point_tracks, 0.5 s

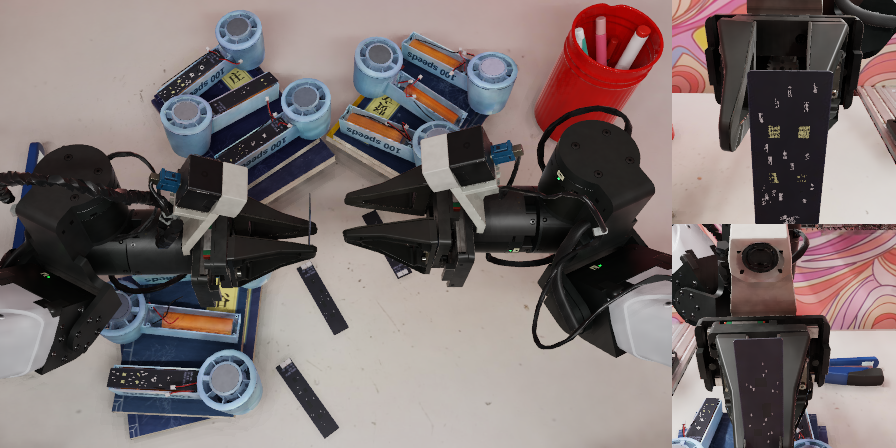R 20 -5 543, -100 -1 2, 2 -90 44, 30. L -31 14 563, 100 -1 7, 4 90 -44, 18. Camera 711, 1 -44 -90
0: (501.4, 219.3, 0.541)
1: (359.4, 244.9, 0.532)
2: (359.4, 192.4, 0.554)
10: (162.4, 241.5, 0.555)
11: (301.3, 259.9, 0.555)
12: (300.5, 220.2, 0.572)

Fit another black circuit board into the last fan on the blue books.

0: (545.9, 220.1, 0.526)
1: (404.2, 287.7, 0.531)
2: (396.5, 183.1, 0.561)
10: (116.7, 262.9, 0.509)
11: (258.6, 290.0, 0.557)
12: (258.6, 268.3, 0.565)
